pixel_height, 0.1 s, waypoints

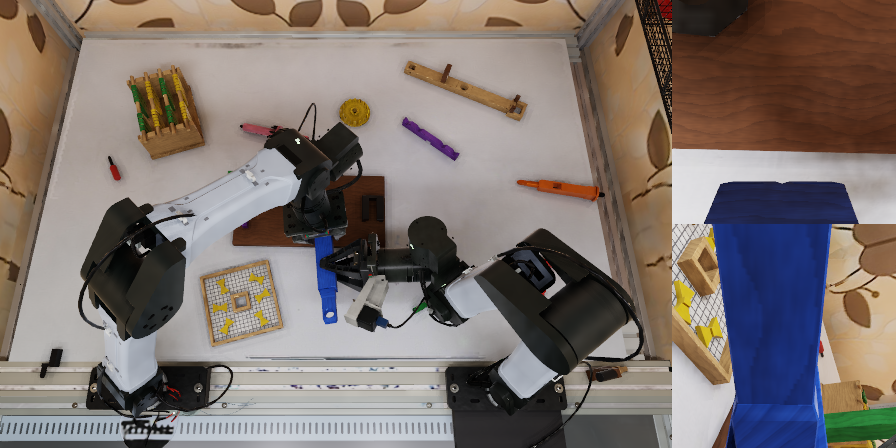R -15 764 188, -98 20 2, -18 -93 32, 20. L -23 780 248, 16 97 -16, 98 -14 13, 42. Camera 856, 0 94 33, 100 0 0

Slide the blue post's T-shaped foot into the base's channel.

R328267093501501501480 L318233096500500501501
